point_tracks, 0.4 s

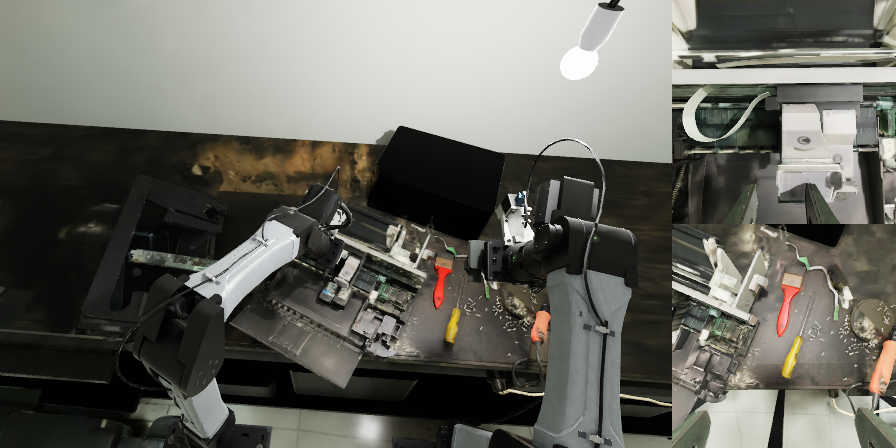R 286 79 625, -1 21 98, 100 8 0, 92. L -22 67 819, 20 25 95, 88 38 -29, 31. Camera 827, 3 -64 -77
0: (532.0, 260.4, 0.507)
1: (463.2, 264.9, 0.625)
2: (525.2, 270.0, 0.624)
10: (313.4, 242.5, 0.706)
11: (336.2, 256.7, 0.812)
12: (317.5, 248.0, 0.827)

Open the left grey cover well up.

0: (532.0, 260.4, 0.507)
1: (463.2, 264.9, 0.625)
2: (525.2, 269.9, 0.624)
10: (313.9, 239.0, 0.702)
11: (337.1, 251.8, 0.809)
12: (318.4, 243.4, 0.823)
